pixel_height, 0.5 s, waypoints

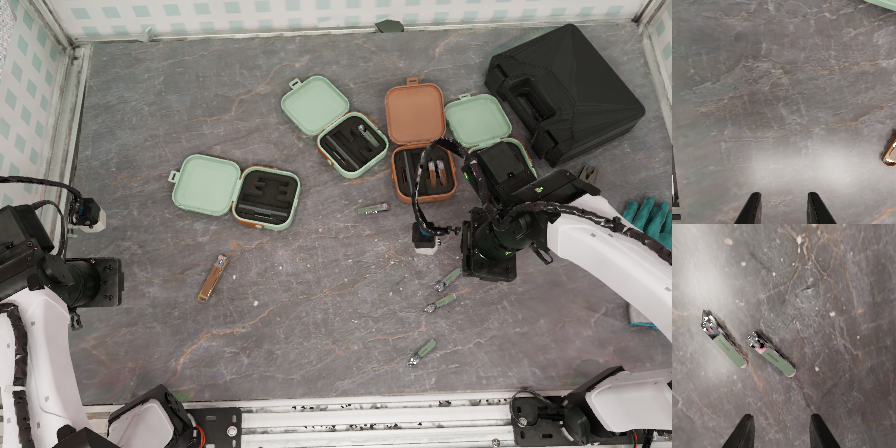R 189 803 257, -20 98 1, 9 1 100, 33. L -354 779 224, -1 94 33, 100 0 2, 28. Camera 880, -2 93 37, 100 2 0

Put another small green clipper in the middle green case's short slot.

R433338066498425508499 L109279102500500500499
